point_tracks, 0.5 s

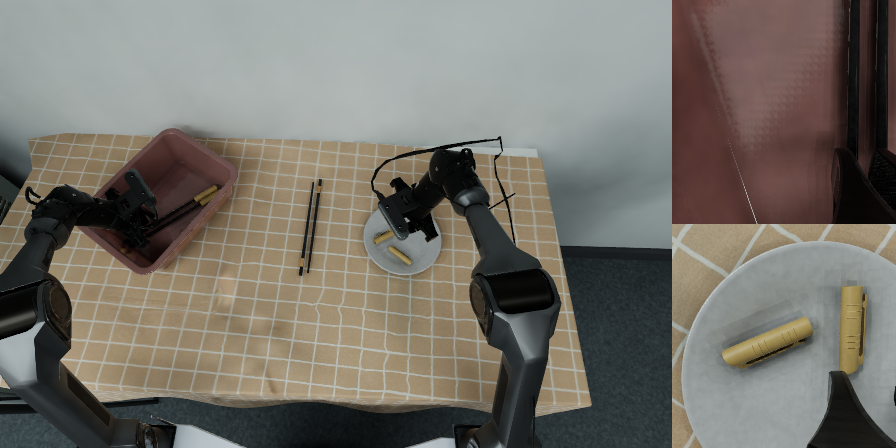R 137 1 900, -27 44 86, -48 -83 27, 31. L -413 -8 925, 26 9 96, 59 77 -23, 14. Camera 874, 0 -41 -91
0: (424.1, 196.9, 0.797)
1: (405.2, 234.2, 0.893)
2: (392.9, 214.8, 0.907)
10: (108.9, 214.3, 0.810)
11: (154.9, 226.3, 0.921)
12: (147.3, 214.4, 0.929)

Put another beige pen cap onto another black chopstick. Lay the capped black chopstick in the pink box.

0: (424.2, 197.1, 0.797)
1: (405.2, 234.2, 0.892)
2: (393.0, 214.9, 0.906)
10: (120.1, 195.6, 0.713)
11: (169.9, 211.2, 0.826)
12: (156.6, 197.3, 0.835)
